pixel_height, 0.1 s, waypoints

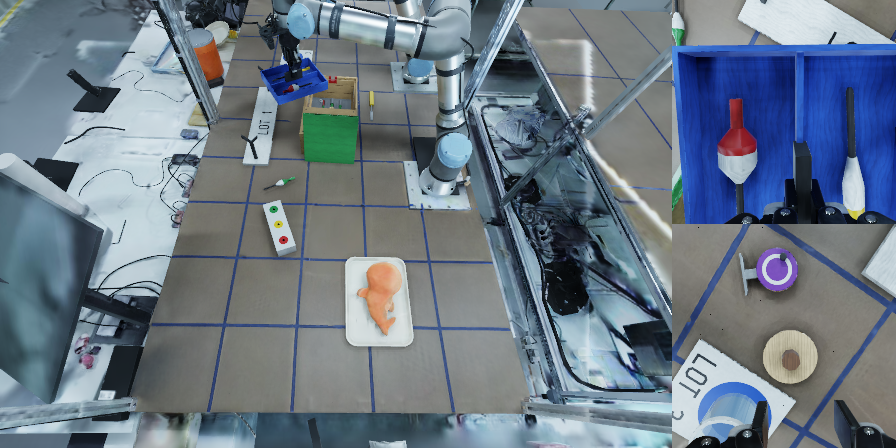R -237 825 1523, -1 100 0, -83 -1 -55, 46. L -141 690 1033, 0 100 0, -49 0 87, 11. Camera 1014, 3 87 48, 100 -3 0

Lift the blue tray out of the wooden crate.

R284036190500500500501 L280078367500473500489
